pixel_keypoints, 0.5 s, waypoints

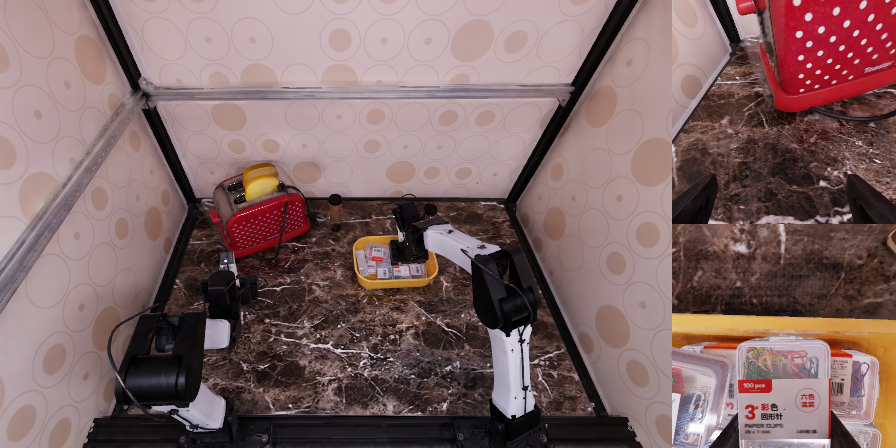R 202 102 1030, -3 33 94, 100 -6 5, 49. L -291 151 945, -23 -35 91, 97 -5 23, 94. Camera 895, 0 -65 -76

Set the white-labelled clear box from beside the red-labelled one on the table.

R580517410559538419579536420
